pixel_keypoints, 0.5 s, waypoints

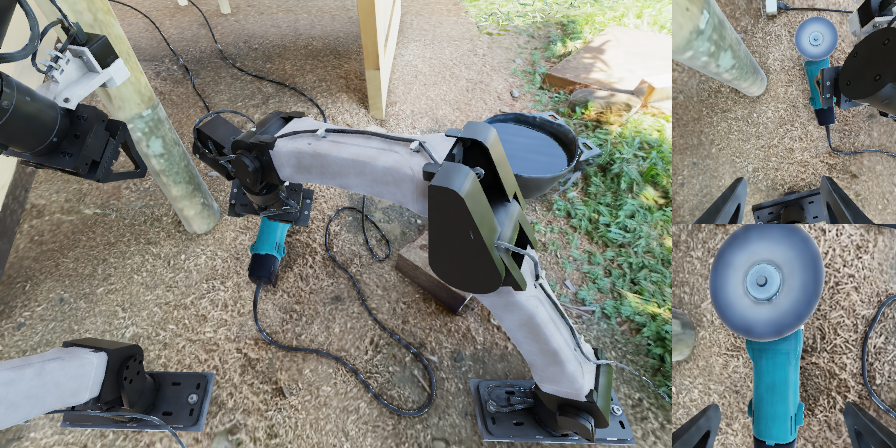R -116 -26 615, -9 19 98, 99 15 6, 91. L -269 -73 397, 14 20 97, 96 21 -19, 56. Camera 600, -2 -61 -79

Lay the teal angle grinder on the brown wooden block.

R421469494404485500462499492 L172333501310420499255403501
